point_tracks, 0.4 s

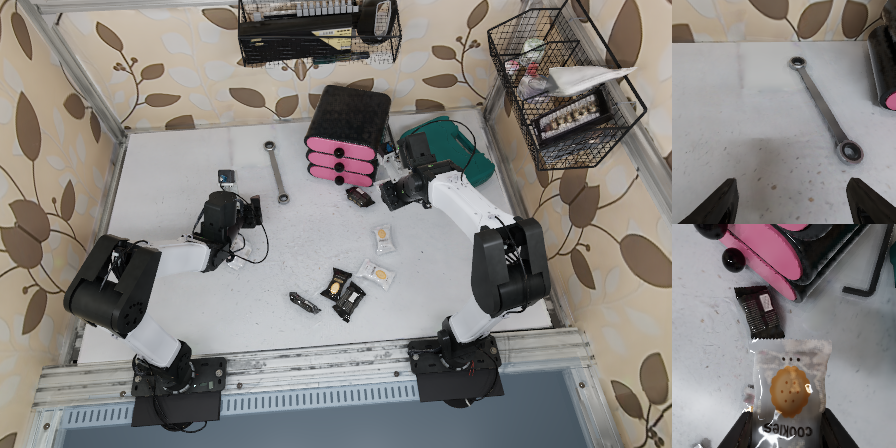R 139 -73 1011, -22 6 97, 88 -41 23, 39. L -238 -61 1046, 7 -50 86, 100 0 -9, 71. Camera 969, -1 -50 -87
0: (412.4, 186.8, 0.895)
1: (382.4, 198.9, 1.004)
2: (402.8, 189.6, 1.018)
10: (228.2, 223.9, 0.943)
11: (259.9, 200.0, 1.042)
12: (224.8, 200.3, 1.050)

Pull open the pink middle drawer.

0: (415.1, 187.3, 0.894)
1: (386.4, 198.7, 1.006)
2: (405.8, 190.4, 1.017)
10: (277.1, 209.3, 0.947)
11: (303.9, 189.5, 1.048)
12: (273.5, 187.0, 1.054)
